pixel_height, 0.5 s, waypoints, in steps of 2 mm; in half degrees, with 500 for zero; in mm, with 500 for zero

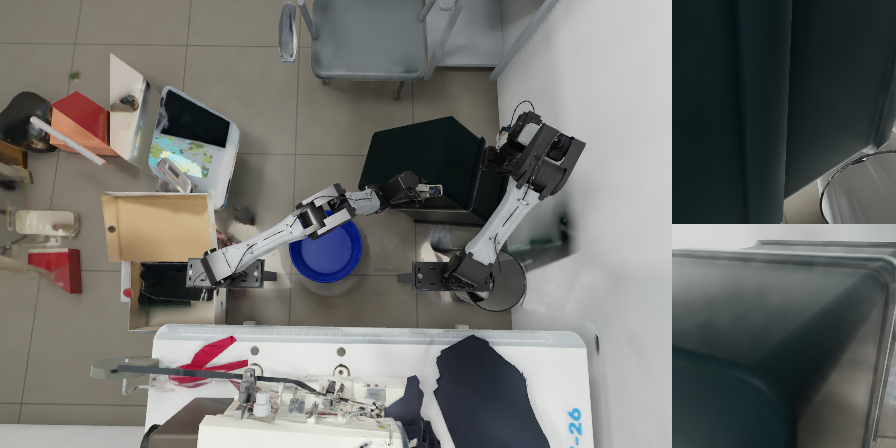R 300 1156 310, 79 56 27, 10 32 -94, 41. L 520 1138 372, 1 100 -7, 97 -3 -25, 59. Camera 1705, 0 99 16, 100 0 0

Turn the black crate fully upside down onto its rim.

R425188274500500500499 L477147315504505496519
